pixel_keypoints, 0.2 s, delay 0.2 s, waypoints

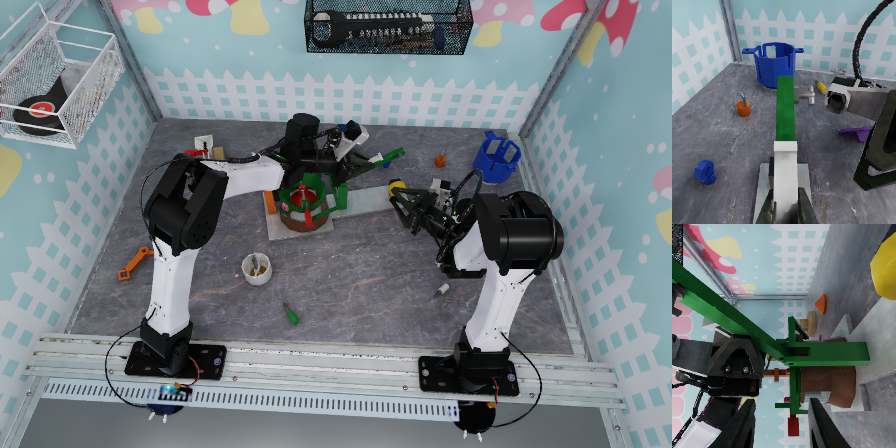R 142 -66 918, -76 -54 36, -1 56 83, 33. L 75 -144 920, 93 -1 36, 21 82 -54, 12. Camera 845, 1 -56 -83

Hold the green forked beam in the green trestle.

R602500499561448499558469499 L486408505534419513532410506
